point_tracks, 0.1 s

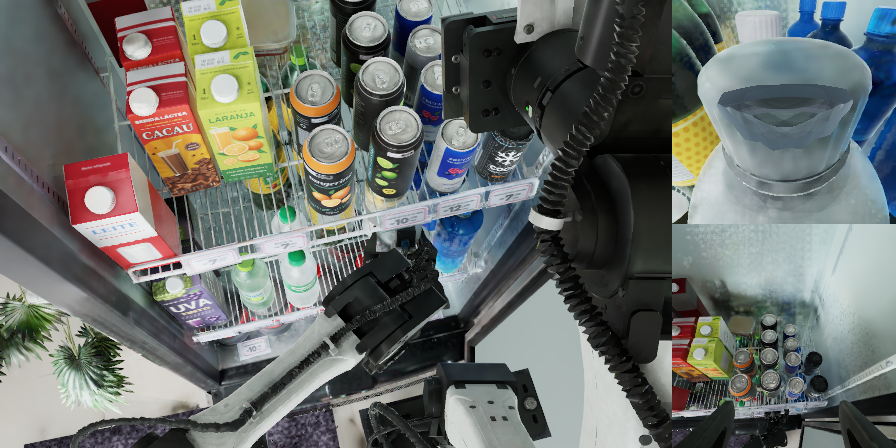R 120 -140 444, -10 -58 81, 99 -16 1, 74. L 106 16 1088, 2 -80 60, 100 2 -1, 74. Camera 1210, 0 -36 -93
0: (576.1, 96.4, 0.347)
1: (440.4, 35.7, 0.443)
2: (571.5, 14.7, 0.444)
10: (400.4, 293.3, 1.017)
11: (424.6, 233.5, 1.088)
12: (370.3, 232.5, 1.088)

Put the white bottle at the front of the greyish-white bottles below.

0: (576.1, 96.7, 0.347)
1: (439.8, 35.6, 0.443)
2: (572.0, 14.5, 0.444)
10: (396.9, 297.5, 1.023)
11: (409.2, 240.5, 1.101)
12: (378.6, 238.9, 1.099)
